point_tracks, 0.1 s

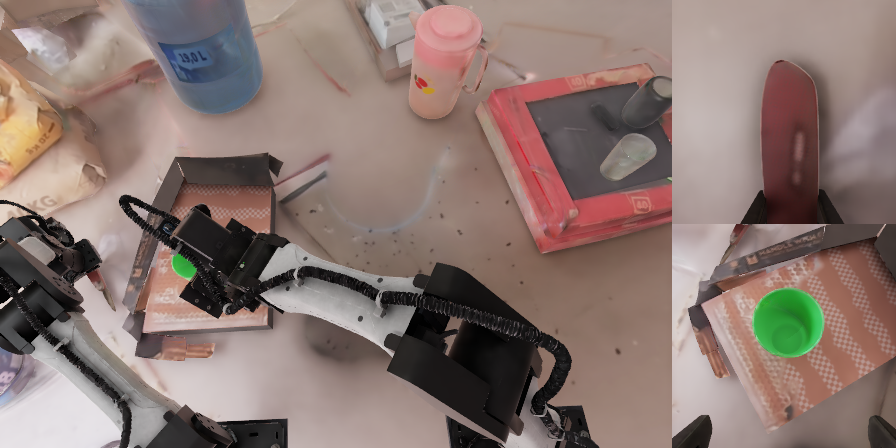R -200 72 672, -48 8 87, 46 -82 33, 94. L -593 99 960, -18 16 97, 80 -54 24, 27. Camera 911, -5 -41 -91
0: (235.7, 268.0, 0.568)
1: (196.9, 297.1, 0.653)
2: (235.3, 238.7, 0.691)
10: (64.0, 261.8, 0.844)
11: (97.2, 259.7, 0.966)
12: (78.5, 270.9, 0.955)

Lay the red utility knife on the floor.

0: (229.2, 266.4, 0.588)
1: (192.1, 294.4, 0.673)
2: (229.7, 237.8, 0.711)
10: (65.1, 259.6, 0.852)
11: (97.0, 254.7, 0.974)
12: (80.6, 264.5, 0.965)
